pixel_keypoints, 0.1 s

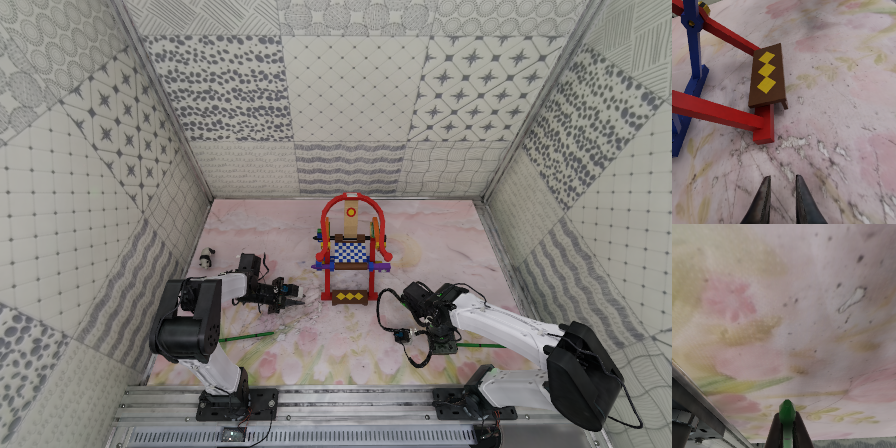R 291 331 801, 27 62 74, 3 -77 64, 8. L -109 231 881, 85 27 45, -6 90 -43, 18. Camera 881, 0 -64 -77

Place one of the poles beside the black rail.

R604654498604682502603671495 L427603500464624498465601502
